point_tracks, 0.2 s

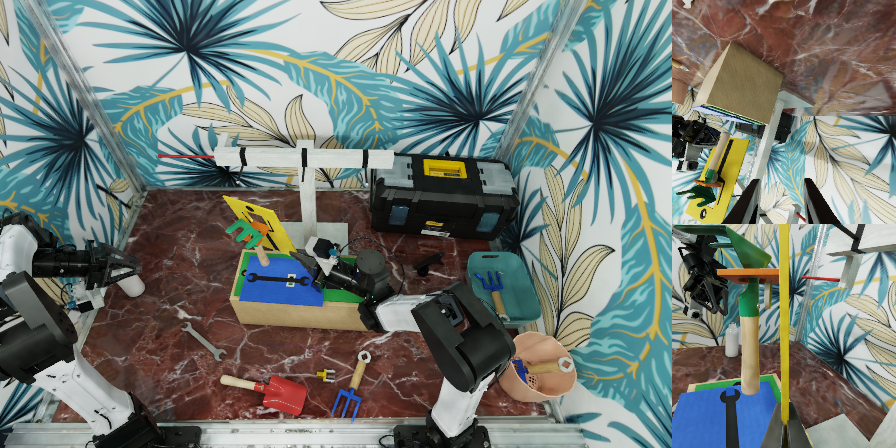R -92 66 811, -90 -38 20, 43 -80 43, 4. L -450 93 805, 73 12 68, -57 -45 69, 33. Camera 896, 2 -62 -78
0: (343.8, 275.1, 0.786)
1: (292.6, 257.9, 0.806)
2: (297.6, 249.1, 0.816)
10: (67.4, 263.5, 0.723)
11: (131.5, 259.5, 0.823)
12: (136.0, 272.2, 0.786)

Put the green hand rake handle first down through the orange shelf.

0: (353.4, 275.4, 0.780)
1: (300.4, 260.2, 0.793)
2: (304.1, 252.6, 0.802)
10: (67.4, 263.4, 0.723)
11: (131.5, 259.3, 0.823)
12: (136.1, 272.2, 0.786)
